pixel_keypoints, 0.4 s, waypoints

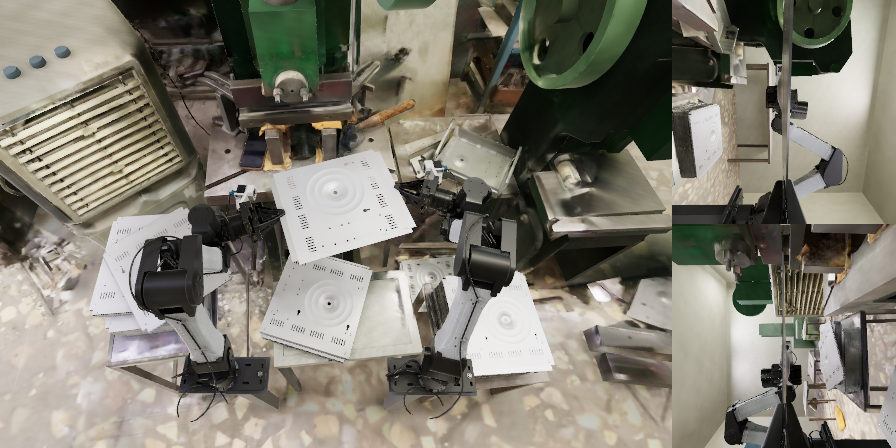R 165 -96 969, -94 -31 16, -2 51 86, 2. L -139 -25 927, 95 -28 15, -1 -51 -86, 2. Camera 966, 0 -51 -86

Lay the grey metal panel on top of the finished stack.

R606464495562441498561447491 L398506501444482506445487499
